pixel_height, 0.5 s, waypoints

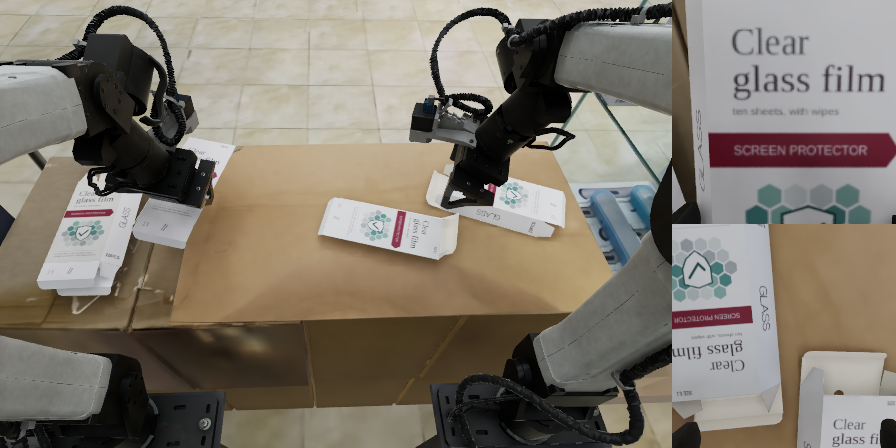R 188 449 407, -31 94 15, 30 -5 95, 93. L -226 451 376, 6 94 33, 98 1 -21, 89. Camera 550, 1 82 58, 100 -2 0

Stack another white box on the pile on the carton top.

R505168096497505504501 L087207106499478498496
